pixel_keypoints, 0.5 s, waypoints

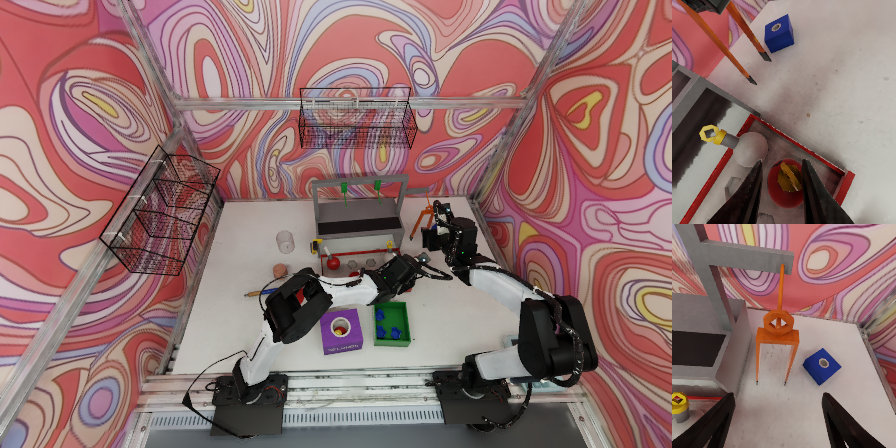R 329 15 916, -5 -40 91, 99 -15 -1, 73. L 223 150 916, 44 -13 89, 58 80 -17, 34. Camera 891, -1 -64 -77

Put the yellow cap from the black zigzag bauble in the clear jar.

R613532501582510500612503500 L557586506572582503561559506
